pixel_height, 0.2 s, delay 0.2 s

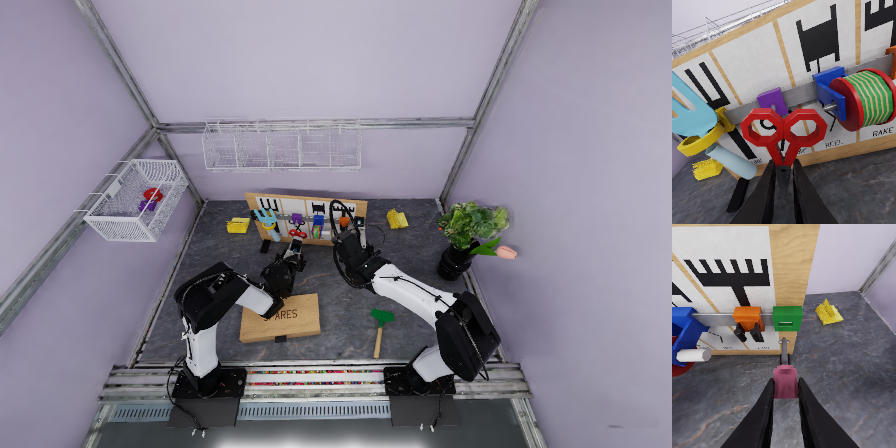R 64 705 496, 8 54 84, 99 0 -10, 23. L -152 751 529, 9 2 100, 94 33 -10, 17. Camera 886, -1 77 63, 100 1 0

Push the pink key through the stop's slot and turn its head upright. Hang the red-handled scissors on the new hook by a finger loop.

R357243180500500500493 L295239139502501500493
